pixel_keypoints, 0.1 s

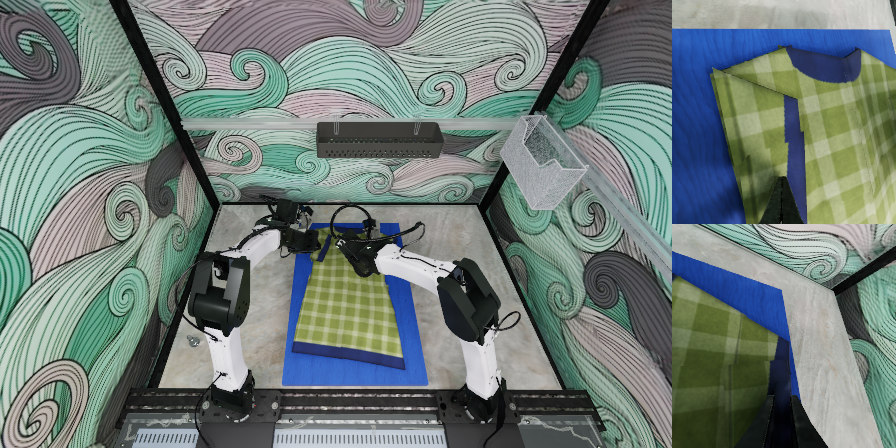R 169 78 928, 52 -19 83, 79 -28 -55, 11. L -58 73 961, 57 24 78, 82 -10 -57, 0. Camera 899, 0 -65 -76

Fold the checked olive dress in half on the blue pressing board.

R528546475541527474547525480 L458522500485533500480533500
